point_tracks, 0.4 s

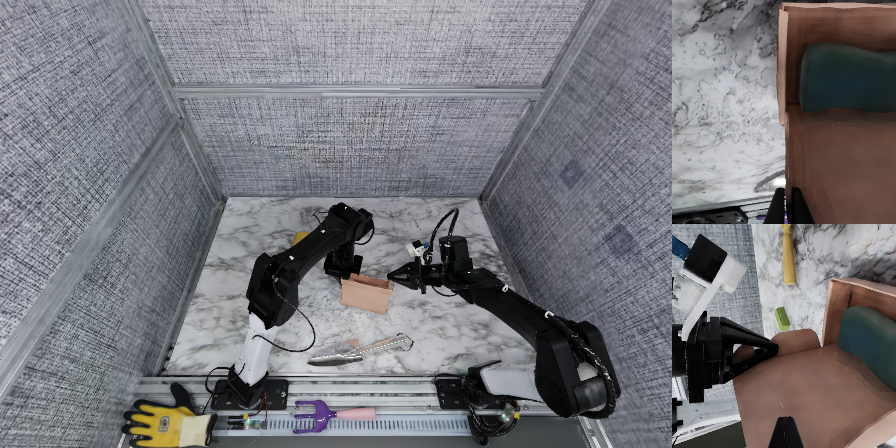R 160 151 804, -90 12 43, 39 64 66, 0. L 21 171 833, 0 77 64, 97 14 -18, 5. Camera 881, 0 -64 -77
0: (435.3, 274.9, 0.753)
1: (390.7, 274.7, 0.798)
2: (392.6, 278.2, 0.811)
10: (343.6, 253.1, 0.756)
11: (347.1, 282.1, 0.831)
12: (339.0, 280.6, 0.835)

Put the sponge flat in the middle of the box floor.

0: (435.1, 278.0, 0.754)
1: (390.9, 276.8, 0.803)
2: (392.8, 280.6, 0.815)
10: (343.2, 252.4, 0.753)
11: (350.4, 281.9, 0.826)
12: (335.2, 279.1, 0.835)
